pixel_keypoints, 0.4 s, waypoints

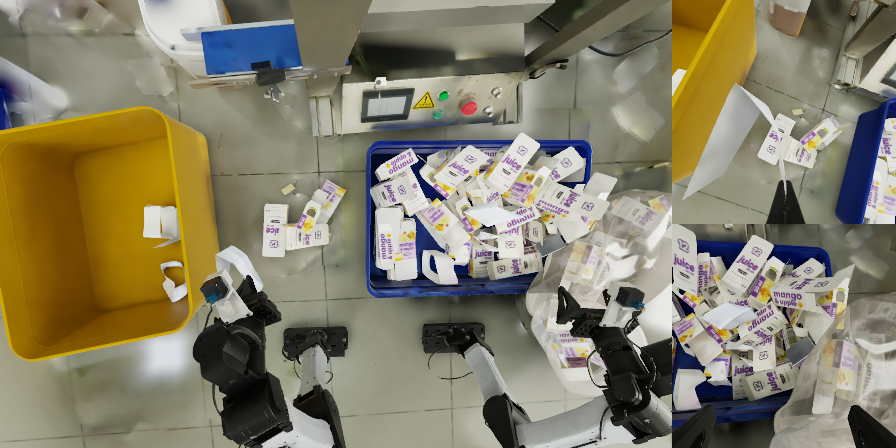R 543 152 756, 7 -68 73, 100 5 -4, 95. L -170 112 674, -17 -68 71, 92 -37 -14, 0. Camera 1063, 6 11 -99

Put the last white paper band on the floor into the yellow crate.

R804701480749613472806619466 L356653501352568487343580489
